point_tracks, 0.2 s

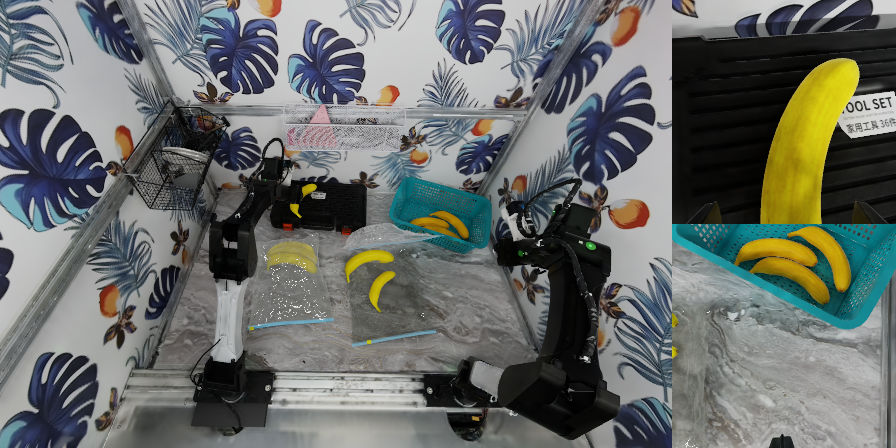R 420 62 721, -10 0 100, 99 -8 10, 0. L -163 -110 1051, 25 -3 97, 96 11 -24, 67. Camera 878, 2 -63 -78
0: (536.0, 252.3, 0.602)
1: (494.6, 248.1, 0.720)
2: (501.9, 247.5, 0.722)
10: (278.7, 192.2, 0.934)
11: (303.6, 195.9, 1.040)
12: (282.3, 193.9, 1.061)

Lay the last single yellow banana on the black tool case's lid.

10: (276.1, 184.7, 0.894)
11: (302.6, 188.0, 0.999)
12: (280.1, 185.8, 1.020)
